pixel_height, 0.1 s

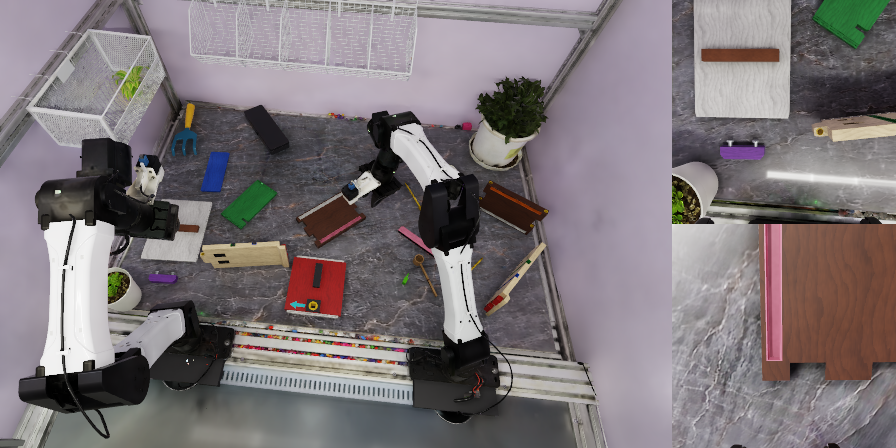R 111 813 549, -21 97 -14, -58 -1 81, 32. L -337 633 360, -4 93 37, 100 6 -5, 61. Camera 888, 2 87 50, 100 -2 0

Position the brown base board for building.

R370199074500500500499 L158224255500500500499
